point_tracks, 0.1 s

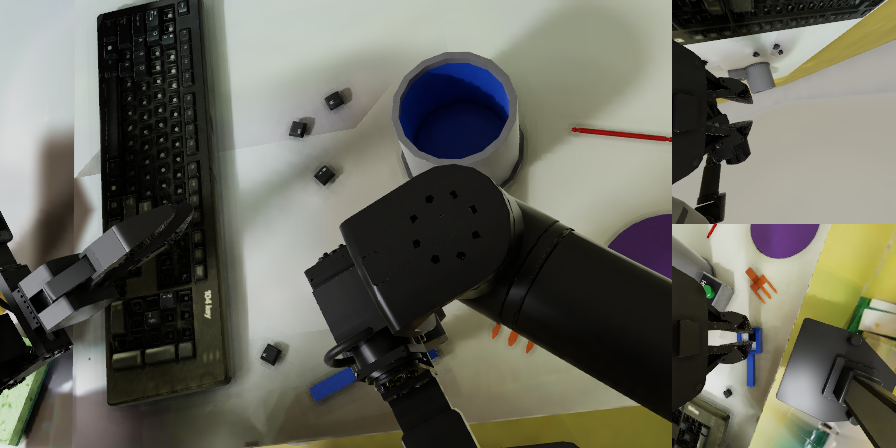R 71 120 825, 20 24 95, -88 47 6, 13. L -150 -10 789, 79 -54 -29, -29 9 -95, 32. Camera 849, -22 -29 -93
0: (392.4, 332.5, 0.711)
1: (424.2, 339.4, 0.824)
2: (393.7, 355.3, 0.826)
10: (83.3, 280.9, 0.824)
11: (160.3, 215.5, 0.764)
12: (186.8, 211.0, 0.814)

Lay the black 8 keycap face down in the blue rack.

0: (389.6, 330.9, 0.700)
1: (421.8, 338.1, 0.813)
2: (391.8, 353.7, 0.815)
10: (83.7, 280.9, 0.824)
11: (160.5, 215.6, 0.764)
12: (187.2, 211.1, 0.814)
